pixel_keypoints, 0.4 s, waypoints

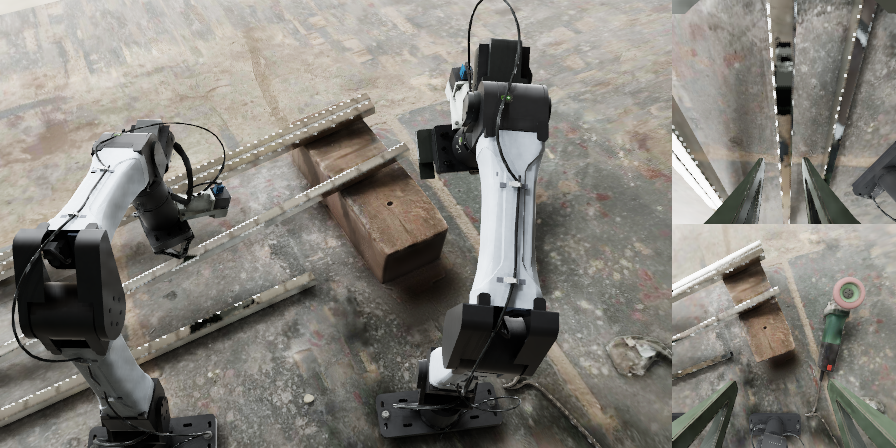R 177 -94 861, -7 11 99, 99 -9 8, 92. L -276 36 1002, 6 55 83, 47 72 -51, 40. Camera 963, 0 -58 -81

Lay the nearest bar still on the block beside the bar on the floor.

R644375500 L324474510352555506340515509
